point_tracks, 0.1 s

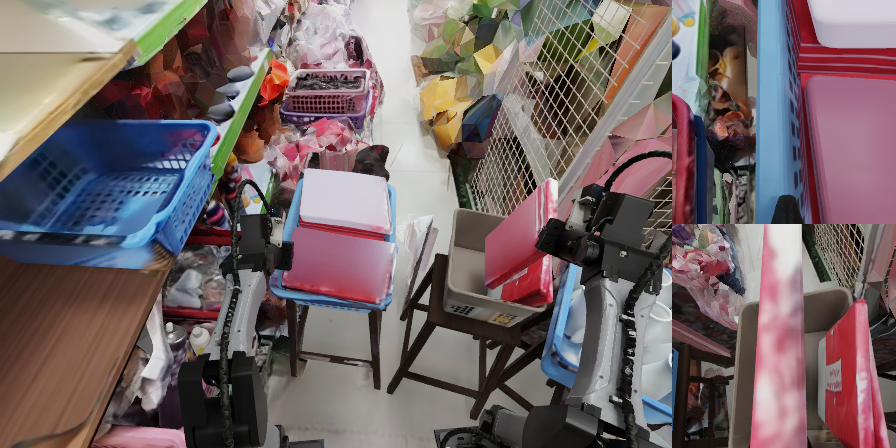R 440 22 699, 11 -17 98, 92 39 -3, 16. L -140 65 859, 13 -7 99, 99 10 -13, 0. Camera 1603, -3 -65 -76
0: (582.1, 248.3, 0.582)
1: (538.8, 231.3, 0.700)
2: (554.9, 237.9, 0.699)
10: (265.7, 257.4, 0.741)
11: (285.4, 249.9, 0.858)
12: (277.8, 249.0, 0.861)

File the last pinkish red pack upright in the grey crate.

0: (585.3, 238.6, 0.583)
1: (548.7, 221.6, 0.699)
2: (558.3, 224.7, 0.698)
